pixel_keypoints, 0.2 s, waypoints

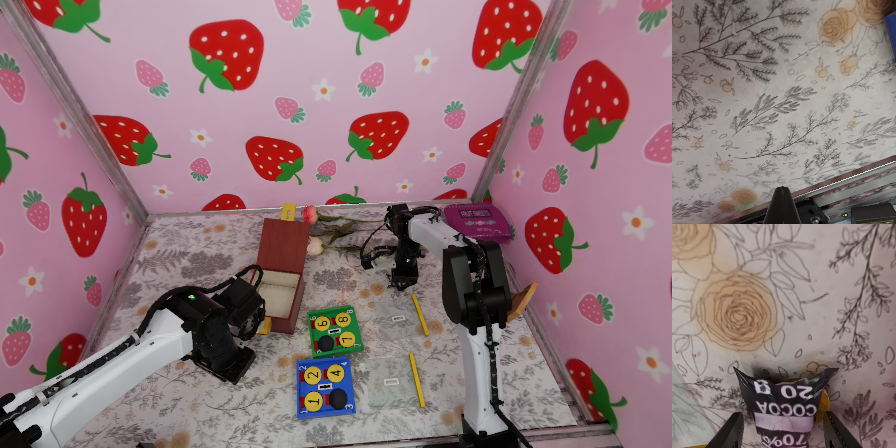R 184 159 929, 0 69 73, 7 -72 68, 51. L -212 305 670, -1 69 72, 90 32 -30, 0. Camera 810, 0 -68 -73

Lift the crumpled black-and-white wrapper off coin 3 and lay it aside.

R570543499565589515563575484 L383684500402723500394717500
